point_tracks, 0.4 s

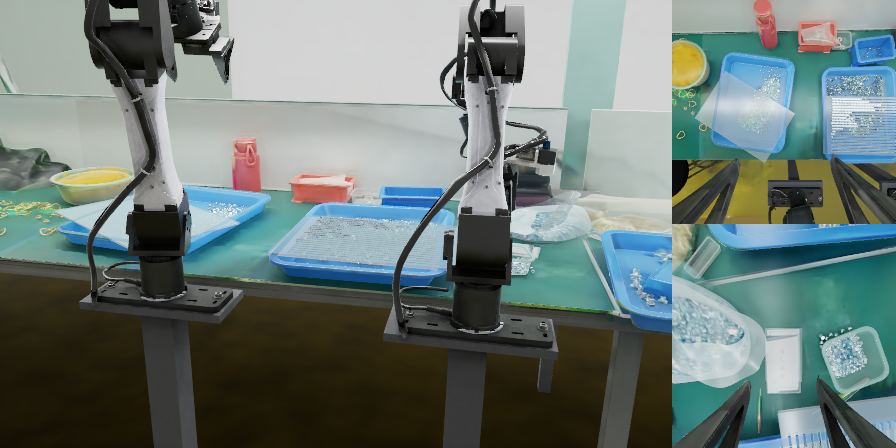R 319 -26 1192, 36 92 14, -38 28 -88, 66. L -243 -264 1137, 10 70 71, 97 8 -22, 92. Camera 418, 0 -95 -30
0: (486.5, 149.3, 1.175)
1: (511.0, 204.0, 1.229)
2: (504.4, 216.2, 1.154)
10: (180.4, 11.8, 1.051)
11: (228.5, 75.9, 1.124)
12: (170.1, 74.0, 1.149)

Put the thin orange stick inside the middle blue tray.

0: (476.4, 143.4, 1.218)
1: (486.0, 199.7, 1.280)
2: (478.3, 209.5, 1.215)
10: (180.4, 11.7, 1.051)
11: (228.6, 75.7, 1.124)
12: (170.1, 73.8, 1.149)
